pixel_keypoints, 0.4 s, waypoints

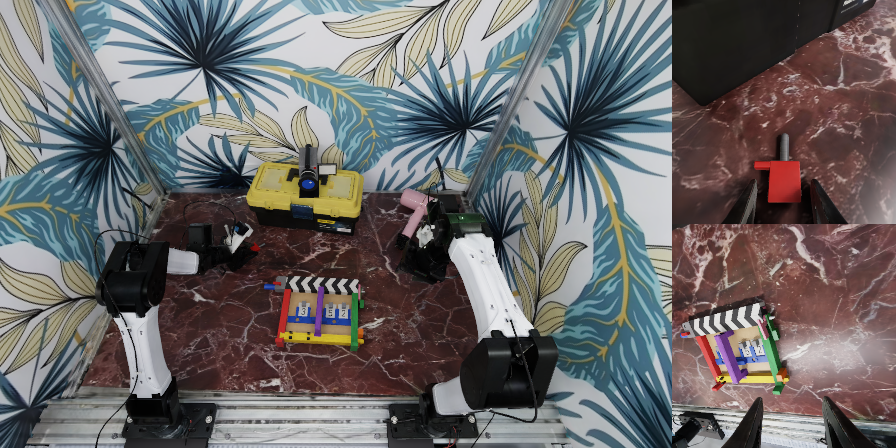R 173 120 791, -31 46 83, 90 42 11, 40. L -275 84 1054, 62 -7 78, 65 60 -46, 37. Camera 898, 2 -62 -79

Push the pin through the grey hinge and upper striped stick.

R598545500559565499582581500 L383547500419543506413534494
